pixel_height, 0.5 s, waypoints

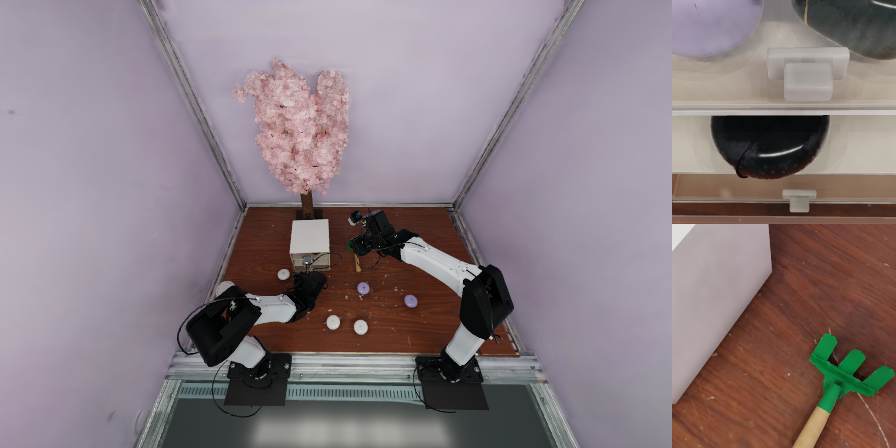R 78 700 501, -39 74 54, 81 0 58, 54. L -113 812 427, -7 52 85, 100 3 6, 56. Camera 876, -1 77 64, 100 1 0

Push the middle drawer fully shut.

R358241176500500499499 L311264082508501496499
